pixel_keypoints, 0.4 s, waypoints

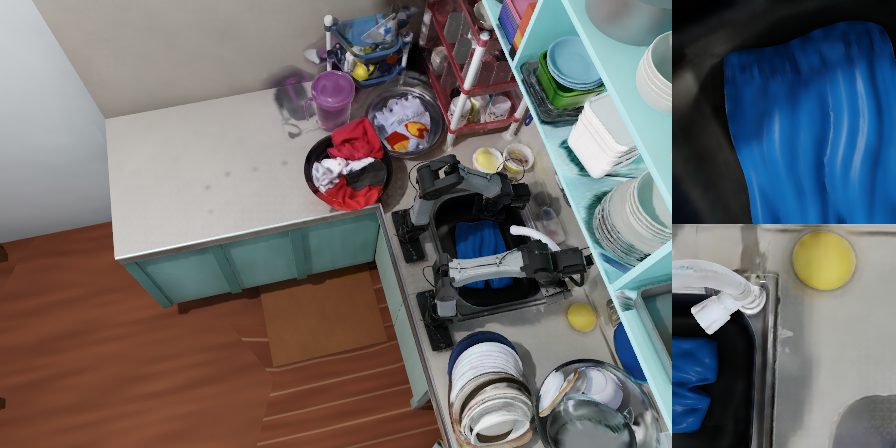R 606 159 1586, 46 27 84, 25 87 -42, 92. L 511 -29 1967, 1 30 95, 98 17 -7, 50. Camera 1964, 0 -43 -90

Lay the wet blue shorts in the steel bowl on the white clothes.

L653479515653497515635498512
